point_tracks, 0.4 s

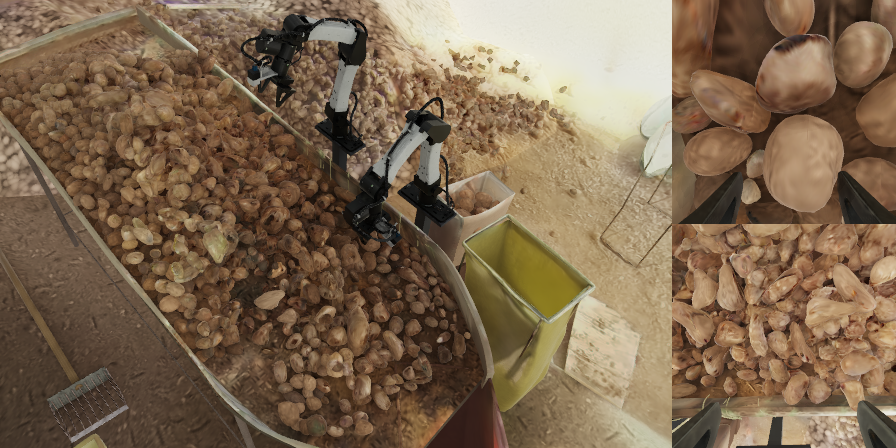R -220 -423 1883, -37 79 48, -64 -60 48, 94. L 116 36 1864, 2 61 79, -69 58 -43, 69. Camera 1516, 0 -63 -78
0: (281.6, 63.0, 1.825)
1: (280.0, 105.1, 1.856)
2: (259.9, 88.3, 1.911)
10: (372.5, 212.2, 1.769)
11: (362.4, 243.1, 1.845)
12: (380.2, 227.1, 1.884)

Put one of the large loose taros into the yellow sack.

10: (371.1, 215.3, 1.774)
11: (364.5, 242.7, 1.857)
12: (374.3, 234.1, 1.879)
